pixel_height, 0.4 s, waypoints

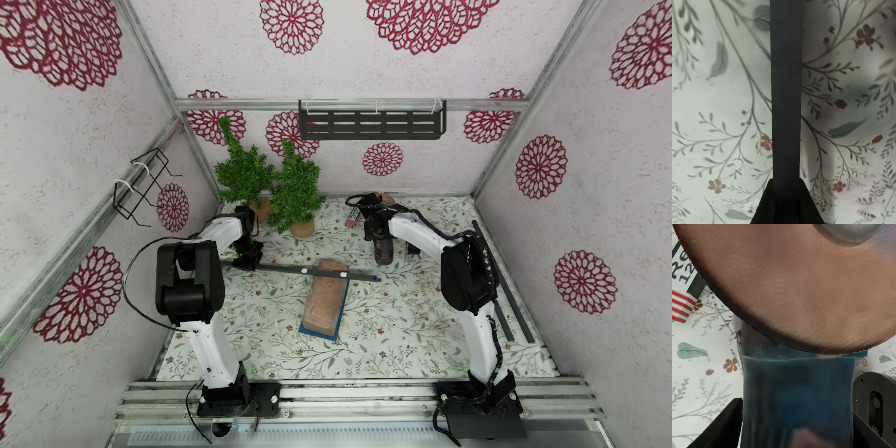R 163 714 549, 19 84 51, 98 -20 -5, 67. L -285 752 427, -4 100 2, 22 -1 98, 14. Camera 795, 0 77 63, 100 0 0

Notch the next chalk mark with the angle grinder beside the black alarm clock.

R376220176504508554460 L254267043500500500486
